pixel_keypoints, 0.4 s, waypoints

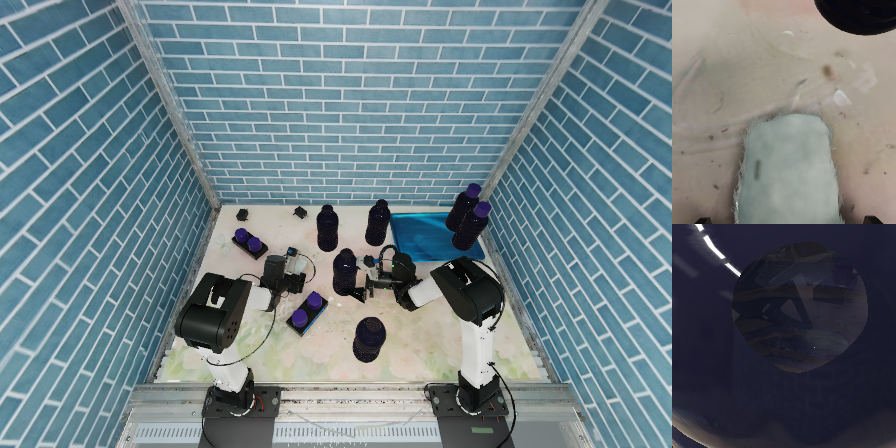R 39 176 903, -98 -4 20, 16 -74 65, 93. L -148 178 985, 25 -11 96, 94 26 -22, 72. Camera 882, 2 -65 -76

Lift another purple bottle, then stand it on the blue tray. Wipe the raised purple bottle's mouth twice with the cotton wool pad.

R547584502508603502514555508 L446584502474573501448561502
